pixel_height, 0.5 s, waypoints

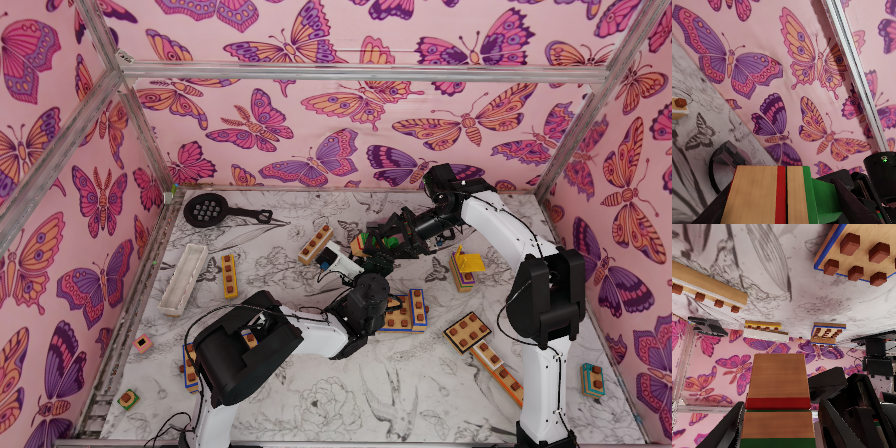R 118 707 523, -79 60 -9, 19 10 -98, 53. L 74 684 515, 0 0 100, 51 -86 0, 63. Camera 879, 1 77 64, 100 -1 0

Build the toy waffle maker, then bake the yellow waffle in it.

R383247168499500499501 L365243195500500500486
